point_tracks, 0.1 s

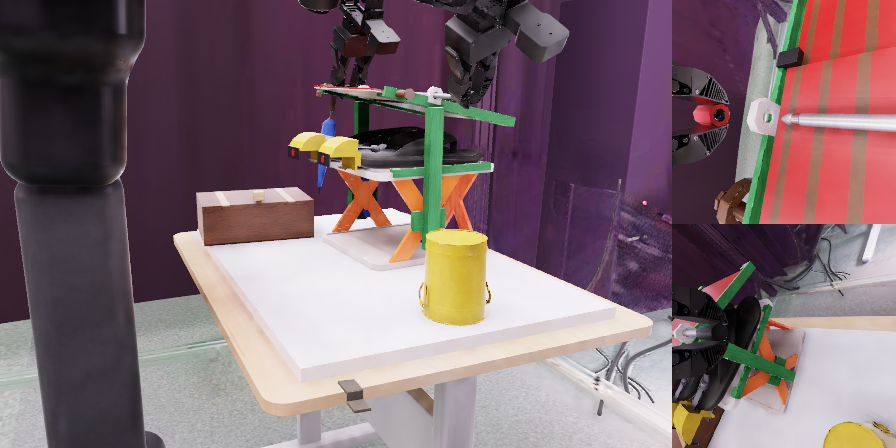R 207 -201 924, 6 56 83, -81 51 -28, 18. L 22 -290 1293, -15 72 68, -89 19 -40, 23. Camera 336, 0 -97 -24
0: (479.0, 31.6, 0.825)
1: (477.8, 90.0, 0.930)
2: (459.5, 100.9, 0.919)
10: (355.7, 39.7, 1.212)
11: (337.4, 91.9, 1.285)
12: (354.9, 89.9, 1.302)

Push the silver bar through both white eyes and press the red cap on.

0: (477.5, 31.2, 0.828)
1: (472.0, 91.9, 0.930)
2: (462.4, 97.6, 0.924)
10: (355.8, 40.6, 1.212)
11: (341.9, 92.0, 1.289)
12: (350.0, 91.0, 1.298)
